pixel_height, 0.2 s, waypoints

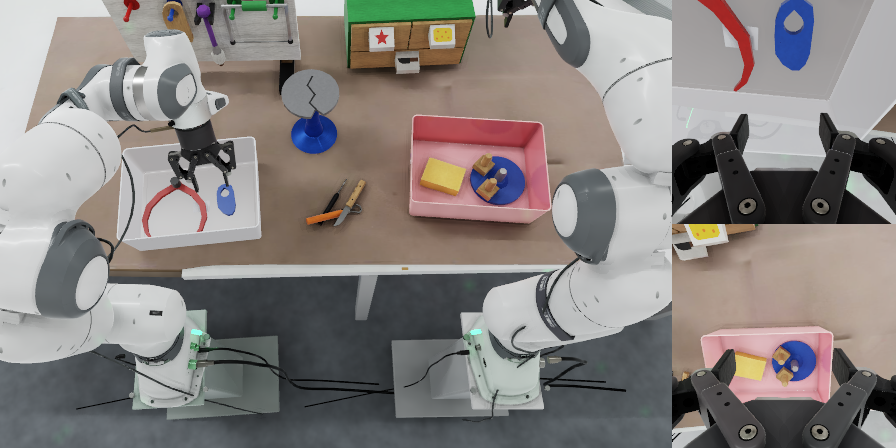R 380 754 740, 2 100 6, 99 -2 -11, 87. L -292 984 500, 8 89 -45, 98 2 21, 66. Camera 1110, -1 92 38, 100 1 0

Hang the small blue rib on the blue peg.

R528026356500500500501 L214186125498500498500
